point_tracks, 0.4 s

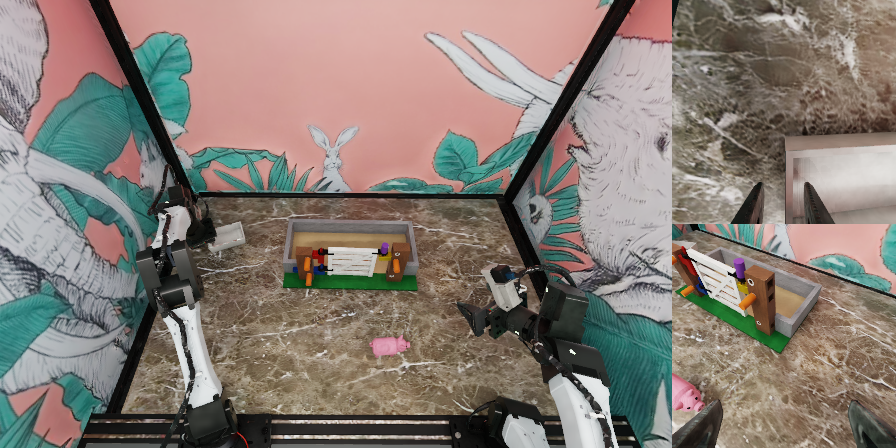R 320 166 753, -44 -25 86, 86 -40 32, 91. L -414 58 1067, 2 37 93, 92 -38 13, 29. Camera 884, 1 -64 -77
0: (525.4, 324.0, 0.649)
1: (458.3, 308.7, 0.735)
2: (493.5, 285.8, 0.770)
10: (192.3, 228.8, 0.956)
11: (215.2, 239.0, 1.071)
12: (200.5, 244.8, 1.064)

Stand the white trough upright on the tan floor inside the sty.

10: (192.9, 227.3, 0.954)
11: (211.3, 238.8, 1.067)
12: (205.3, 241.1, 1.065)
